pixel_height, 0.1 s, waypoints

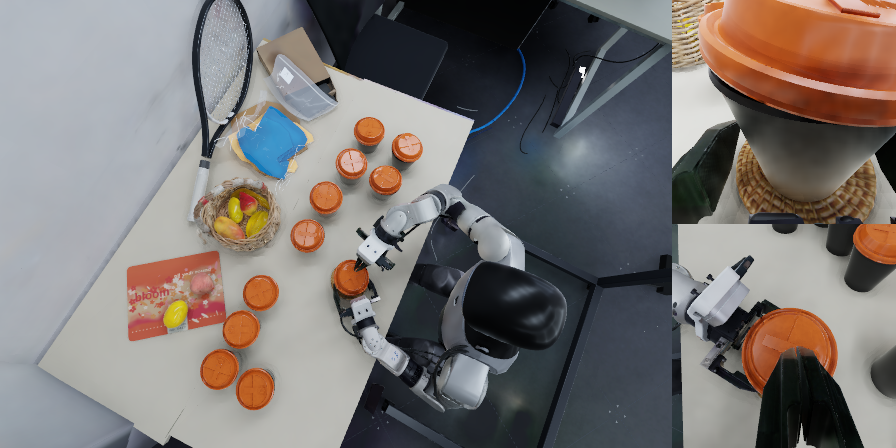R 57 811 109, -54 60 -60, -74 0 67, 0. L 42 910 88, -33 17 93, 94 1 34, 82. Camera 955, 0 96 27, 100 0 0

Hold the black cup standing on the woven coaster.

R357271140499500500500 L350278042499500499500
